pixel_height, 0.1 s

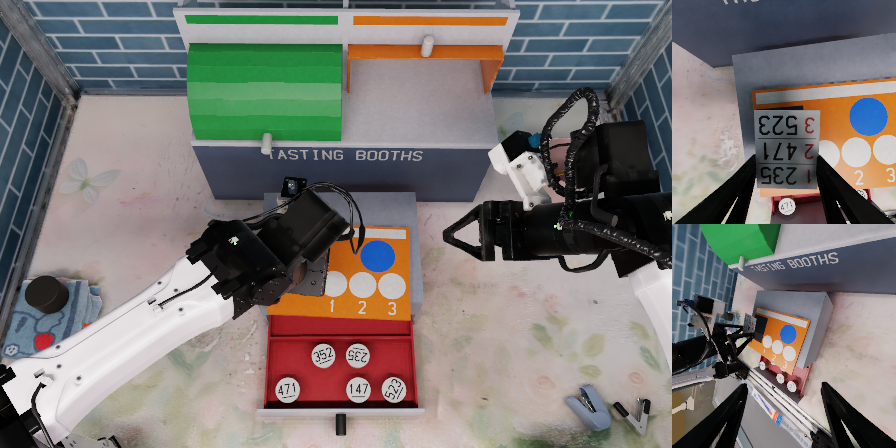R 166 589 284, -63 72 29, 78 57 27, 75. L -62 691 289, 8 89 44, 99 -2 -14, 59. Camera 867, -1 89 45, 100 1 0

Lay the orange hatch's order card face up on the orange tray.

R480229286515495500501 L291265170489492503496
